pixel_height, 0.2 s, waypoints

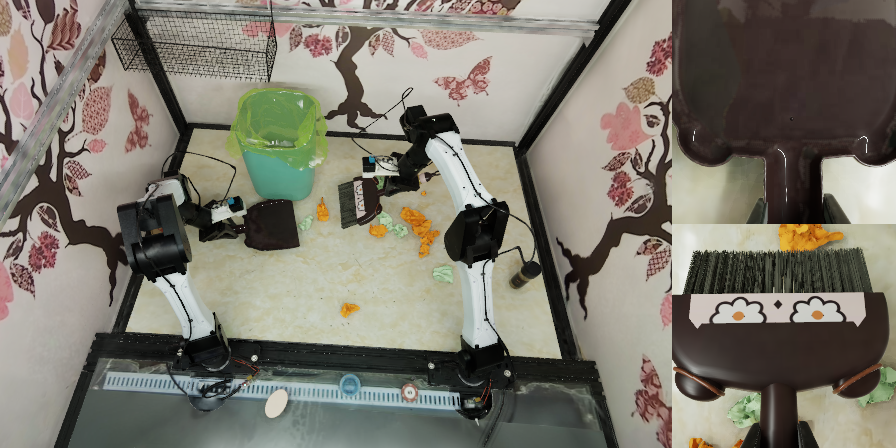R 156 826 592, -38 92 -2, -5 0 100, 21. L -271 935 524, 58 81 11, 20 -1 -98, 29. Camera 983, 2 86 51, 100 -2 0

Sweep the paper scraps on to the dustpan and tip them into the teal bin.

R387190139503494495479 L234236016499499507471
